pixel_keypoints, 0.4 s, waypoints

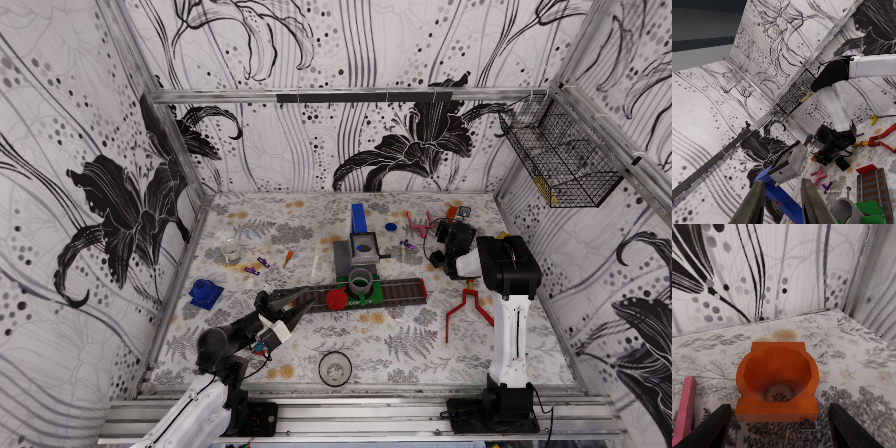R 416 -2 1107, 32 -55 77, 94 26 -21, 71. L -60 150 655, 87 -50 1, 48 85 20, 27. Camera 897, -1 -64 -77

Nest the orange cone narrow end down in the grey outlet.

R618529502604493503633504501 L421652500478624500465594498
